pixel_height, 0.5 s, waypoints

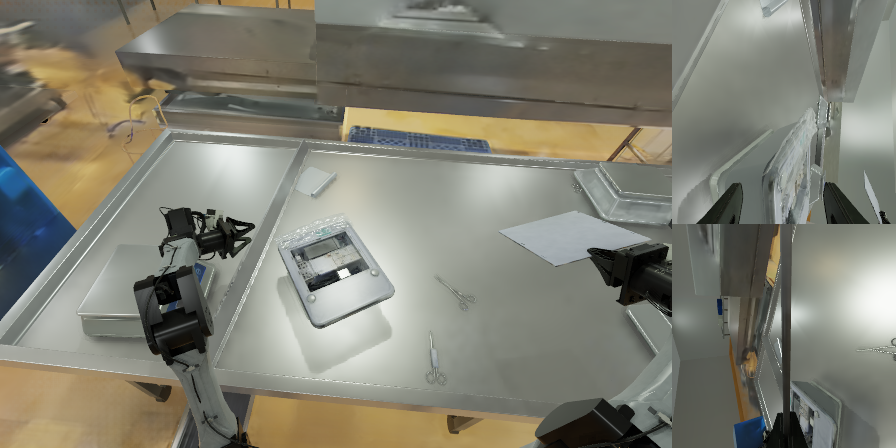R 506 460 356, -17 43 89, 22 89 -40, 4. L -238 693 592, 74 33 58, 32 -94 13, 55. Camera 851, 2 74 68, 100 -2 0

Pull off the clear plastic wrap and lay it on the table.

R595253391500500500496 L270239124507510465501
